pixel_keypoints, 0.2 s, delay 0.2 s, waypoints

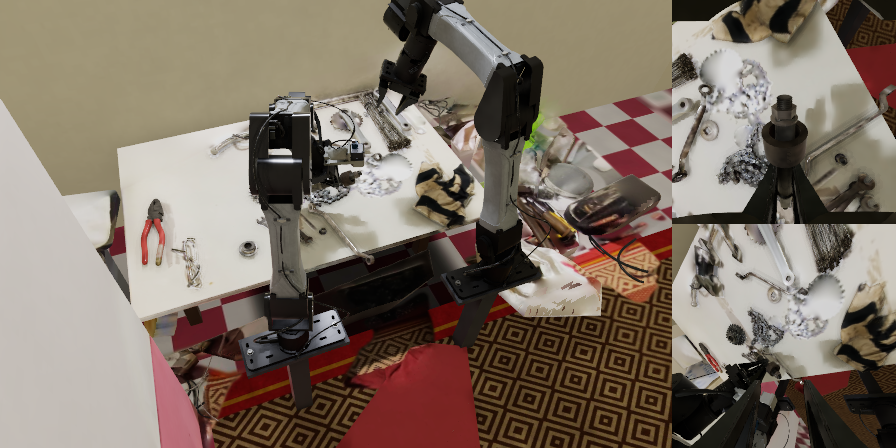R 121 -268 1061, -30 59 75, 94 32 13, 45. L -3 -102 1105, 48 47 74, -5 85 -52, 15. Camera 856, 0 -66 -75

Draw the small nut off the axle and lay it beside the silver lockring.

R560256506523314500545333496 L459386486492420497490409488
